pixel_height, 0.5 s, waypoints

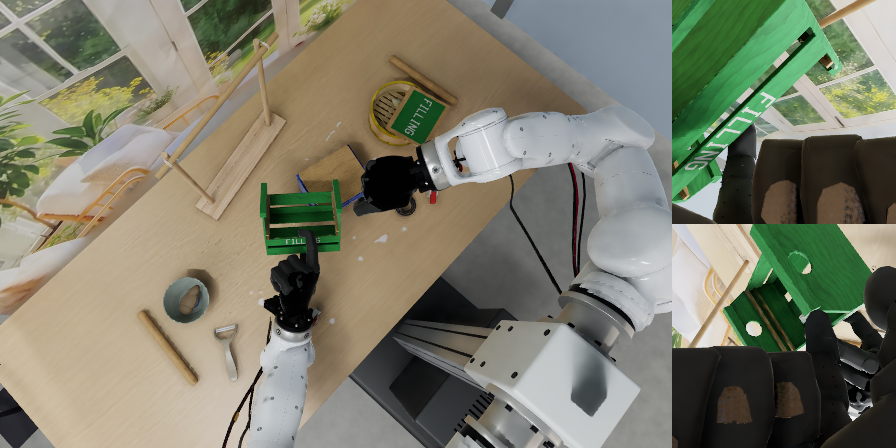R 81 791 203, -2 97 -24, 100 2 1, 26, tips -6 -134 177, 0 -180 182, 3 -140 115, 13 -136 104, 23 -130 90. L -66 885 138, -1 44 90, 2 -90 44, 44, tips -36 123 185, -33 189 186, -9 137 114, 2 136 103, 13 133 91. Camera 1130, 1 98 20, 100 -1 0

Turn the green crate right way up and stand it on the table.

R357207334558496484503t501500500i500500500r500500500l500500500 L299243245500500500482t500500500i499501500
